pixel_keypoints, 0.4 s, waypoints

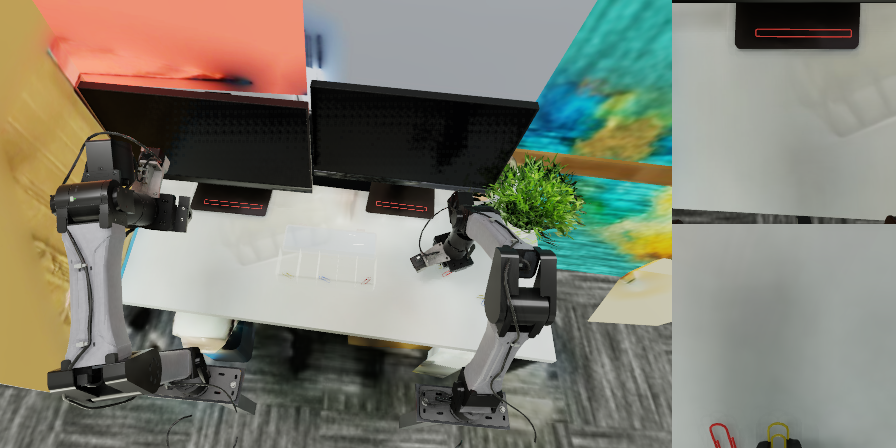R 299 110 1049, -3 51 86, -32 -82 47, 8. L -345 -23 770, 0 3 100, 100 9 0, 91. Camera 966, 2 -51 -86

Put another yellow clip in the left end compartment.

R620523458608559463605550460 L300477499360487500303479499
